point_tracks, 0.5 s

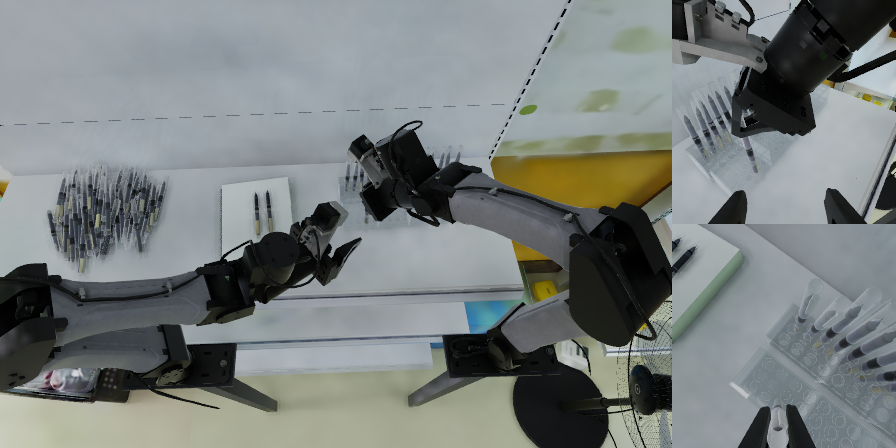R 65 -62 825, -40 -5 91, 75 -59 30, 12. L 17 16 728, 72 -42 55, 66 66 -35, 50. Camera 831, -2 -46 -89
0: (401.0, 191.7, 0.716)
1: (362.7, 197.5, 0.821)
2: (374.1, 188.7, 0.830)
10: (293.1, 265.3, 0.662)
11: (358.8, 246.5, 0.716)
12: (332.6, 220.3, 0.741)

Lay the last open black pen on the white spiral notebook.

0: (401.5, 184.9, 0.692)
1: (365.8, 192.5, 0.800)
2: (373.2, 186.7, 0.806)
10: (293.2, 265.6, 0.662)
11: (359.0, 247.3, 0.716)
12: (332.8, 220.9, 0.741)
